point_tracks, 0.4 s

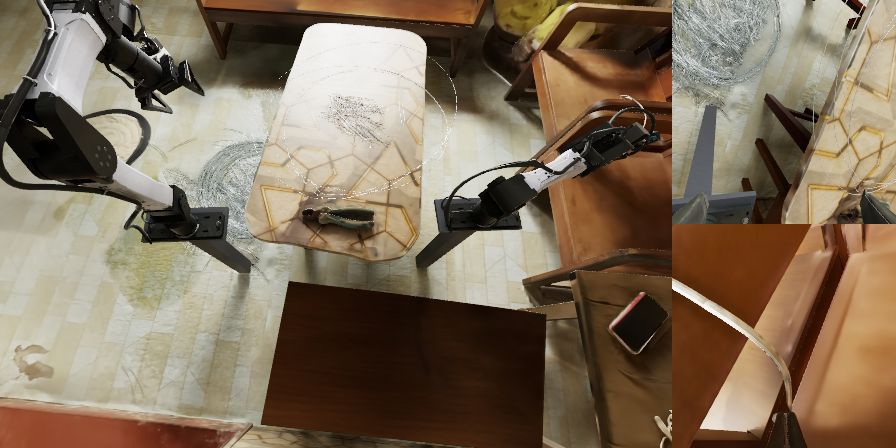R 1015 -297 1107, 72 -32 62, 31 94 13, 0. L -366 -298 732, 32 20 93, 90 -36 -23, 92. Camera 785, 0 -34 -94
0: (609.9, 148.0, 1.033)
1: (614.7, 139.7, 1.106)
2: (615.8, 145.1, 1.108)
10: (137.8, 66.4, 0.621)
11: (202.4, 89.6, 0.719)
12: (165.9, 110.6, 0.745)

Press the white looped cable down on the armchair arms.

0: (609.1, 148.7, 1.037)
1: (613.8, 140.4, 1.110)
2: (614.9, 145.7, 1.112)
10: (137.8, 66.3, 0.621)
11: (202.4, 89.5, 0.719)
12: (165.9, 110.5, 0.745)
